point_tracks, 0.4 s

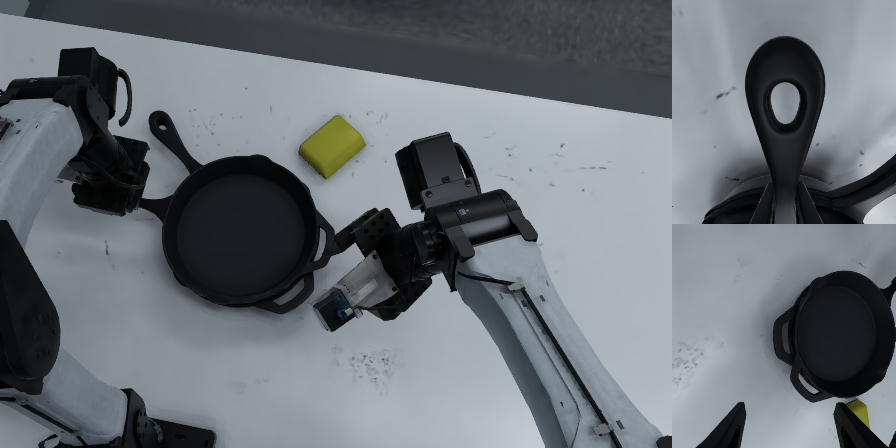R 13 62 681, -59 27 76, -52 -85 -10, 66. L -288 -36 795, -2 34 94, 22 -91 34, 16. Camera 811, 0 -36 -93
0: (415.0, 252.0, 0.590)
1: (364.6, 304.4, 0.686)
2: (327.8, 244.6, 0.677)
10: (101.7, 160.4, 0.683)
11: (137.3, 187.2, 0.801)
12: (128.5, 210.0, 0.789)

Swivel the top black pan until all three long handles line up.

0: (415.0, 251.9, 0.590)
1: (364.6, 304.4, 0.686)
2: (327.8, 244.6, 0.677)
10: (131.1, 110.6, 0.690)
11: (164.2, 145.8, 0.807)
12: (154.4, 155.7, 0.803)
